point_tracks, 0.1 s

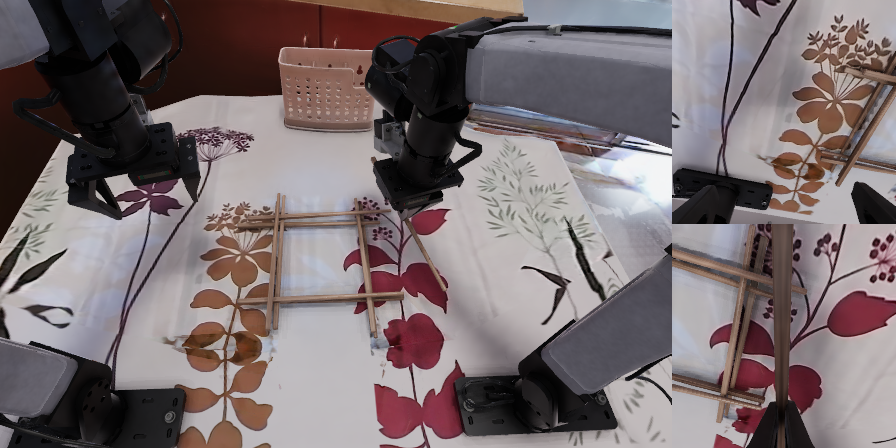R 103 -19 550, -5 55 83, 94 -26 22, 6. L -231 -31 474, -2 58 81, 95 -24 20, 91. Camera 545, 2 -58 -82
0: (425.5, 153.7, 0.450)
1: (397.4, 213.2, 0.547)
2: (413.3, 208.8, 0.553)
10: (111.2, 124.7, 0.377)
11: (199.7, 190.5, 0.485)
12: (108.4, 210.1, 0.463)

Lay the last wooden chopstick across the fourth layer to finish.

0: (397.4, 165.6, 0.458)
1: (378.6, 223.5, 0.555)
2: (391.5, 221.6, 0.557)
10: (111.3, 124.6, 0.377)
11: (199.9, 190.5, 0.485)
12: (108.2, 210.2, 0.463)
